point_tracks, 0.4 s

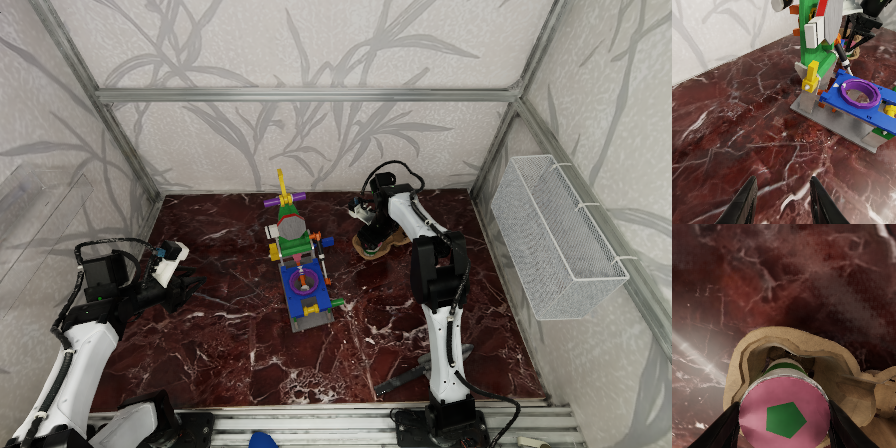R 109 49 1022, -18 48 86, 71 -54 45, 63. L -327 121 792, 56 -20 81, 77 49 -41, 38. Camera 892, 0 -63 -78
0: (384.3, 220.9, 0.919)
1: (363.1, 248.2, 1.004)
2: (381.3, 232.7, 1.041)
10: (143.5, 295.0, 0.695)
11: (203.4, 283.2, 0.780)
12: (188.3, 269.3, 0.804)

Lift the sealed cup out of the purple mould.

0: (385.3, 219.6, 0.912)
1: (362.1, 248.7, 0.993)
2: (383.8, 230.1, 1.037)
10: (143.6, 295.0, 0.695)
11: (203.3, 283.2, 0.780)
12: (188.3, 269.3, 0.804)
